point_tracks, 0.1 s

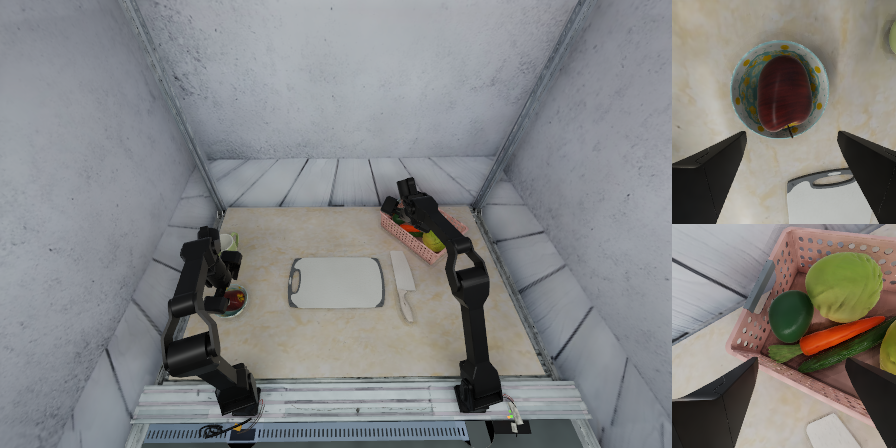R 260 -27 1048, 10 8 99, 88 45 -12, 72. L -327 206 856, 0 58 81, 8 -81 58, 77. Camera 902, -1 -66 -76
0: (409.6, 213.1, 0.929)
1: (393.4, 211.5, 1.054)
2: (415.3, 222.4, 1.043)
10: (217.7, 273.3, 0.759)
11: (235.6, 275.7, 0.885)
12: (226.3, 305.5, 0.828)

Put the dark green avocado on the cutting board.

0: (408.1, 208.2, 0.956)
1: (394.7, 200.6, 1.078)
2: (414.6, 213.8, 1.071)
10: (211.9, 273.6, 0.752)
11: (230.2, 276.2, 0.878)
12: (222.6, 306.5, 0.820)
